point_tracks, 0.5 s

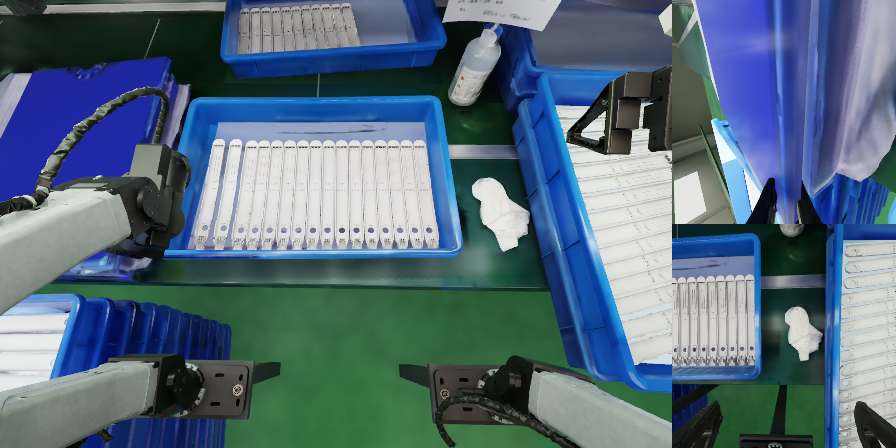R 300 -92 316, -1 -6 100, 100 3 1, 93. L -375 29 511, -78 19 60, 63 31 71, 15. Camera 588, -1 -39 -92
0: (799.9, 92.8, 0.196)
1: (569.4, 133.9, 0.315)
2: (676.8, 137.2, 0.316)
10: (141.9, 228.5, 0.438)
11: (126.0, 244.0, 0.523)
12: (102.2, 238.3, 0.498)

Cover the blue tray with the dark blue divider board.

0: (800.1, 92.8, 0.196)
1: (569.4, 133.9, 0.315)
2: (676.9, 137.3, 0.316)
10: (124.8, 218.4, 0.392)
11: (73.7, 228.2, 0.441)
12: (57.7, 223.3, 0.424)
